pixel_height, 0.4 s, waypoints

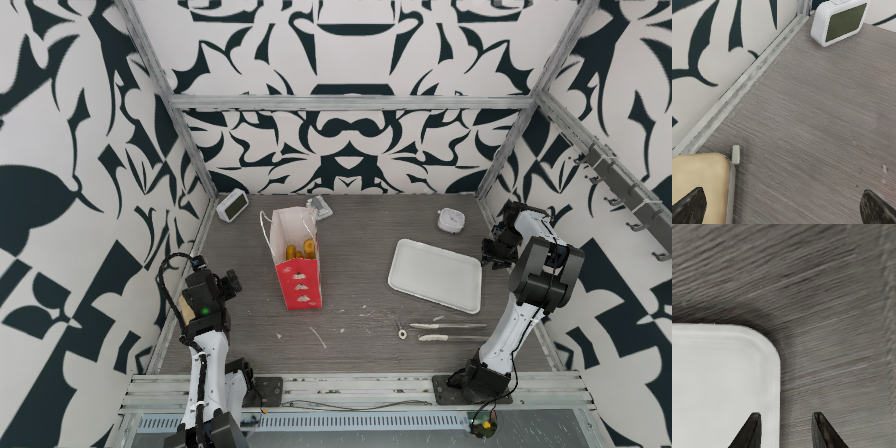R 519 823 492, -2 100 -4, 95 1 -31, 33. L -352 751 392, -37 54 76, 89 -4 46, 92. Camera 882, 1 78 63, 100 -1 0

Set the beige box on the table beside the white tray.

R490262075503500498501 L195314115476475490500
